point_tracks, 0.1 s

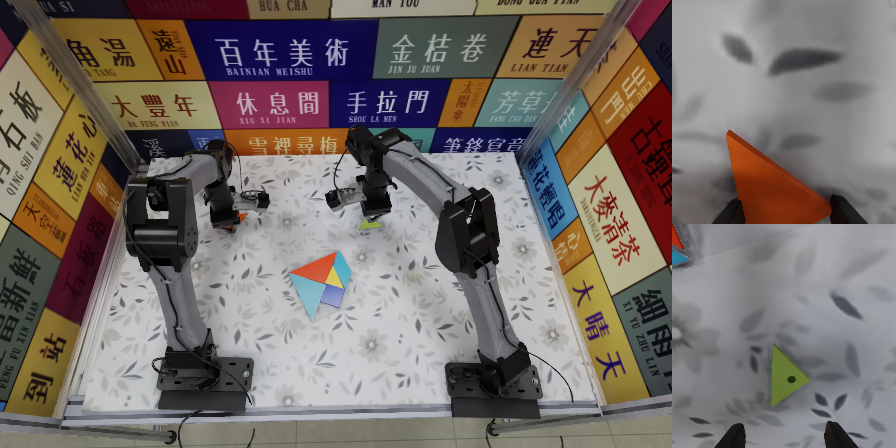R 84 -34 988, -6 50 86, -20 -85 48, 49. L -282 -6 1037, -1 50 87, 20 85 -49, 49. Camera 906, 1 -51 -86
0: (375.9, 182.9, 0.884)
1: (372.2, 222.2, 0.971)
2: (365.8, 199.7, 1.004)
10: (219.6, 196.5, 0.933)
11: (231.7, 232.8, 1.020)
12: (229.9, 210.9, 1.054)

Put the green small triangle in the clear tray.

0: (374.2, 186.0, 0.907)
1: (372.4, 223.9, 0.995)
2: (367.4, 202.1, 1.028)
10: (219.6, 196.4, 0.933)
11: (231.6, 231.8, 1.021)
12: (230.0, 211.8, 1.052)
